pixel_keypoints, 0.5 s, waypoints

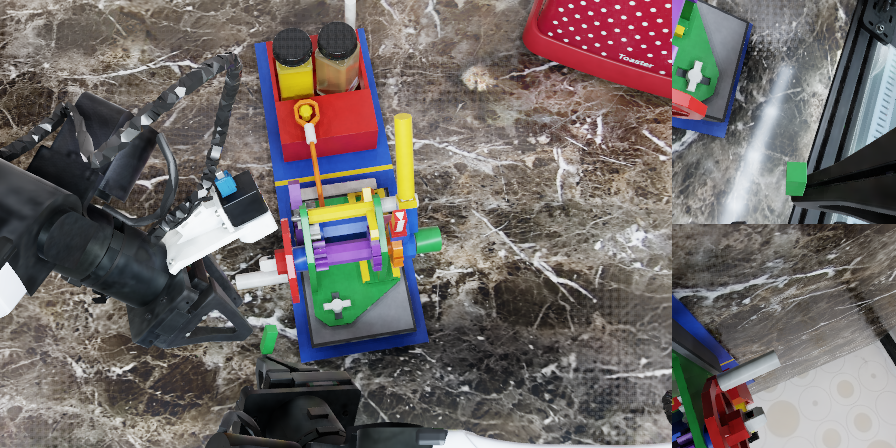R -63 135 709, -38 -35 86, -91 -5 -42, 4. L -92 79 675, 66 43 62, 32 59 -74, 35. Camera 853, -1 -36 -93

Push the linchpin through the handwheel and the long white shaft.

R478835500442718499422719501 L321584538436687535423629529
